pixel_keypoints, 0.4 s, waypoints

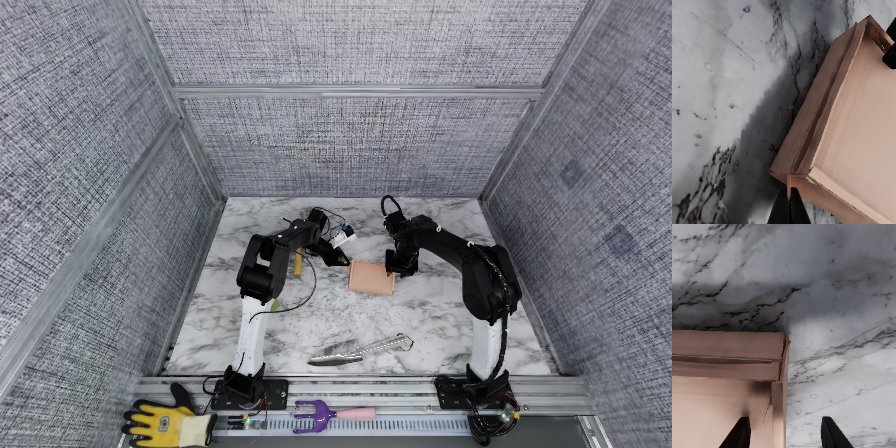R 200 168 939, -8 65 76, 99 15 -3, 42. L 38 138 989, 74 50 45, 31 34 -89, 2. Camera 881, 0 -64 -77

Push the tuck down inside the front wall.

R569539482549566486570572486 L485535500512559505511557495
